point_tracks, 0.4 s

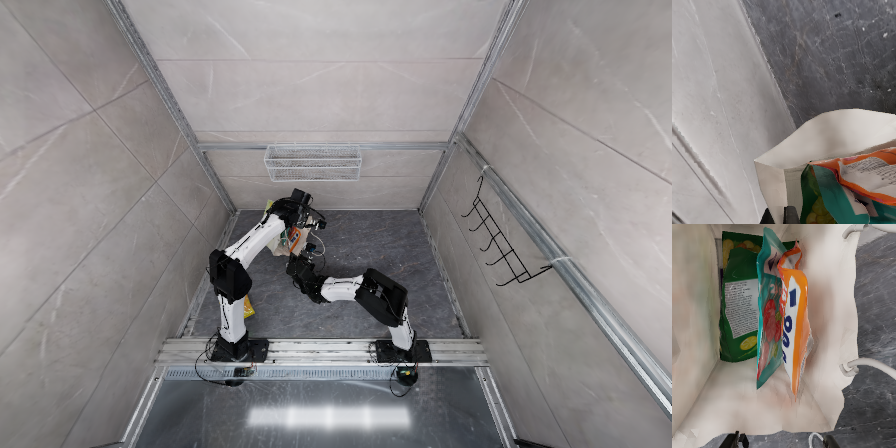R -172 138 863, -39 -48 79, 80 25 55, 37. L -149 -41 907, 1 -6 100, -38 93 6, 3. Camera 906, 0 -64 -77
0: (303.4, 275.0, 0.769)
1: (290.0, 255.0, 0.847)
2: (301.9, 257.1, 0.879)
10: (297.7, 215.3, 0.787)
11: (302.1, 217.3, 0.908)
12: (304.0, 212.6, 0.906)

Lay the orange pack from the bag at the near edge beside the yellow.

0: (298.7, 268.4, 0.821)
1: (288.5, 247.8, 0.898)
2: (300.2, 250.2, 0.928)
10: (297.7, 215.3, 0.787)
11: (302.2, 217.0, 0.908)
12: (303.8, 212.9, 0.906)
